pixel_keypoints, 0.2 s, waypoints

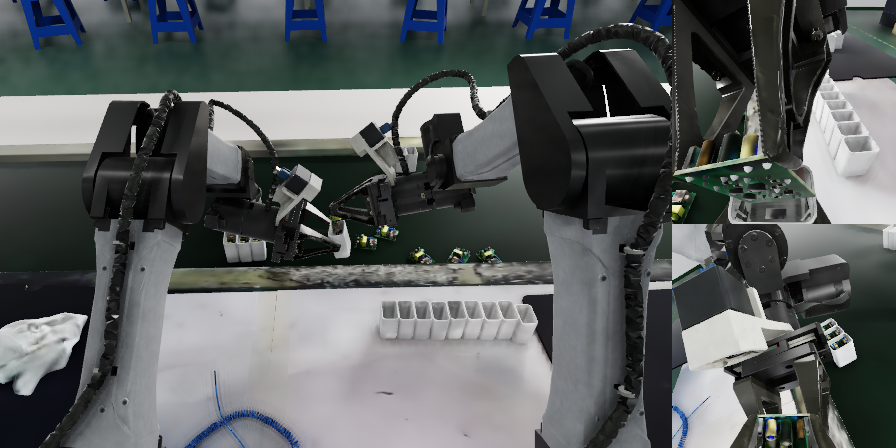R 4 -25 677, -96 17 24, 19 -26 95, 30. L -3 23 705, 97 23 5, -11 64 -76, 35. Camera 573, -1 -76 -65

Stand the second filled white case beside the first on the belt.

R580453502501481508505468498 L425496500496537503500506497
